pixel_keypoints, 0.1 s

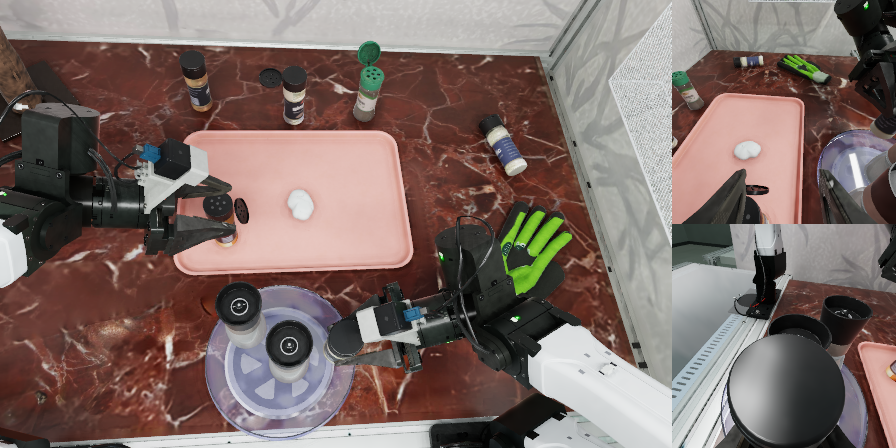R 6 147 580, -96 28 10, -23 -91 34, 37. L -140 -19 589, 89 3 46, 18 89 -42, 52. Camera 711, 10 -44 -89

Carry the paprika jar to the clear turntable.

R594652517502704524499680503 L264477536371525527366435529
